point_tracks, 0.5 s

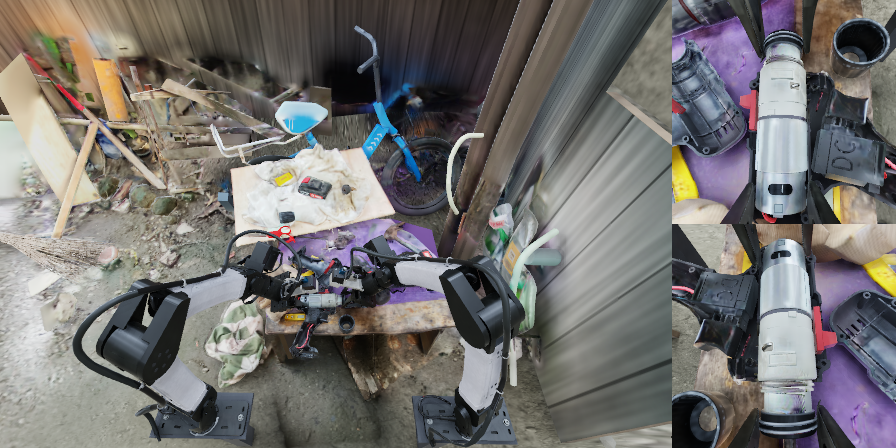R 27 220 883, -68 51 53, -1 -73 68, 35. L -96 215 867, 64 41 65, 4 83 -55, 33. Camera 852, -1 -66 -75
0: (375.9, 282.3, 0.819)
1: (345.7, 307.6, 0.864)
2: (345.0, 290.8, 0.901)
10: (270.1, 287.6, 0.788)
11: (302.3, 307.9, 0.852)
12: (302.8, 290.1, 0.882)

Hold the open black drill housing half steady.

0: (387.7, 280.8, 0.813)
1: (357.6, 305.7, 0.862)
2: (358.0, 291.9, 0.897)
10: (270.1, 287.7, 0.788)
11: (302.4, 306.9, 0.854)
12: (302.9, 291.2, 0.880)
